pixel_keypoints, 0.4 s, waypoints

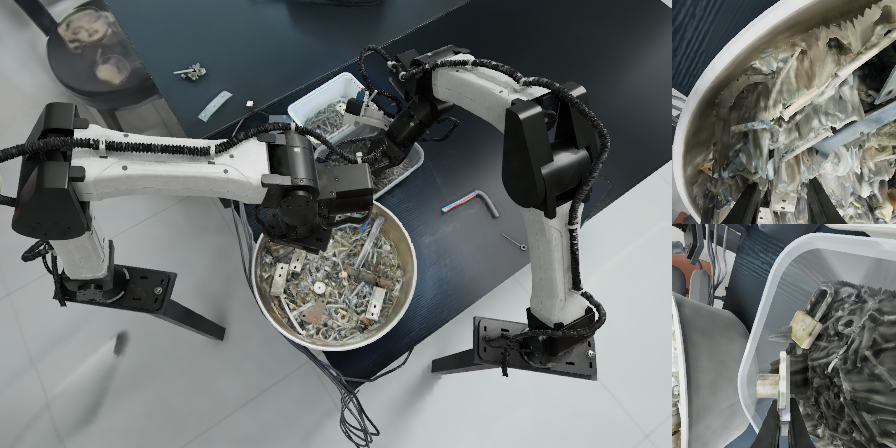R 61 -104 801, -61 62 49, 29 -40 87, 6. L -58 30 703, -3 37 93, 96 26 -8, 33. Camera 770, 0 -37 -93

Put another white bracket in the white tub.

R571359519530430521532426514 L464488513479535511453525510
